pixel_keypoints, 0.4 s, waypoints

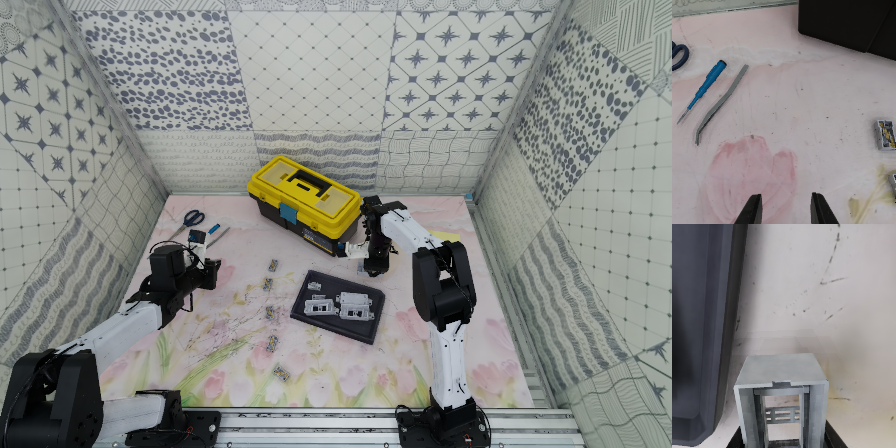R 108 130 964, -7 63 77, 10 -77 63, 35. L -340 107 895, 14 -25 96, 98 13 -11, 28. Camera 886, 0 -63 -77

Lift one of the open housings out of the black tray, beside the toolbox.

R548534520542579522542559515 L352585500387561499368556500
